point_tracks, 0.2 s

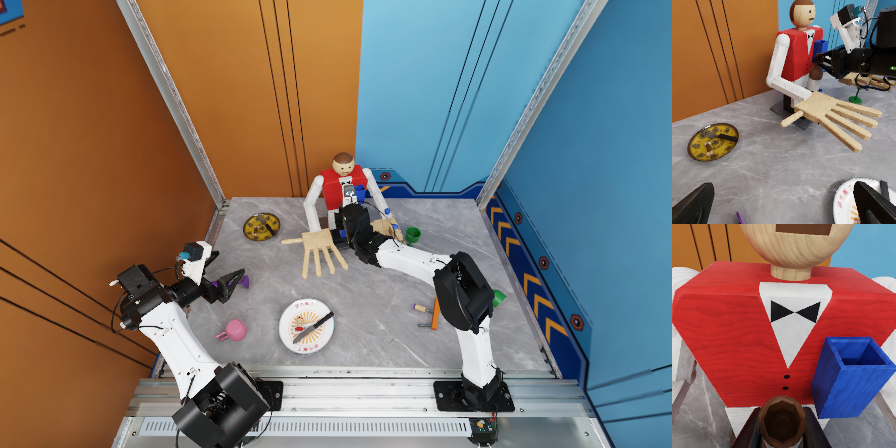R 36 -65 912, -14 -60 79, 99 -17 5, 26. L -276 101 700, 56 -45 70, 82 44 -37, 94. Camera 885, -1 -64 -77
0: (353.9, 226.5, 0.817)
1: (340.1, 205.5, 0.910)
2: (353.9, 203.3, 0.913)
10: (182.8, 293.3, 0.617)
11: (242.9, 275.1, 0.679)
12: (212.7, 253.0, 0.722)

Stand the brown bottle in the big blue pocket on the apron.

0: (354.5, 223.9, 0.816)
1: (344.1, 204.4, 0.914)
2: (350.0, 203.4, 0.915)
10: (182.7, 293.3, 0.617)
11: (242.9, 275.1, 0.680)
12: (212.7, 253.0, 0.722)
